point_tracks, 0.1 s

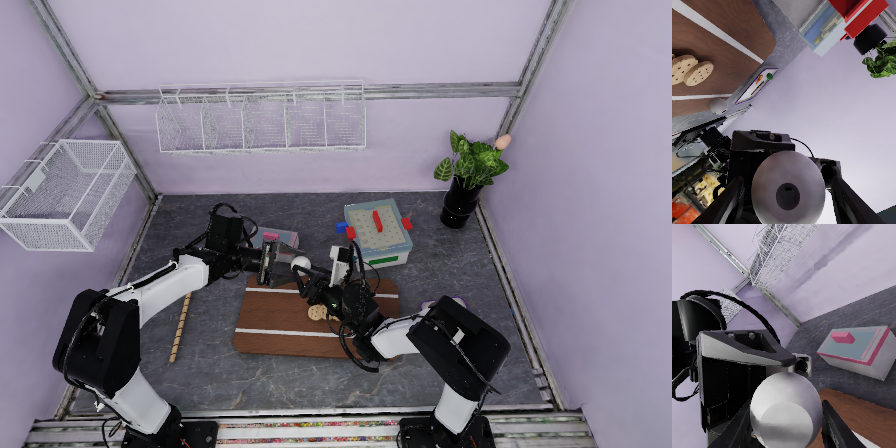R -80 107 824, -71 -56 42, 48 5 87, 47. L -92 101 825, 95 16 27, 18 -98 -5, 60. Camera 881, -1 -64 -77
0: (338.3, 301.4, 0.773)
1: (294.4, 269.6, 0.795)
2: (310.3, 267.8, 0.854)
10: (246.9, 259.2, 0.792)
11: (300.8, 249.7, 0.822)
12: (294.8, 282.3, 0.827)

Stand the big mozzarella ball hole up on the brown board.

0: (338.2, 300.9, 0.772)
1: (299.2, 268.4, 0.810)
2: (304.6, 267.7, 0.831)
10: (247.5, 258.3, 0.794)
11: (301.3, 248.7, 0.824)
12: (295.3, 281.4, 0.829)
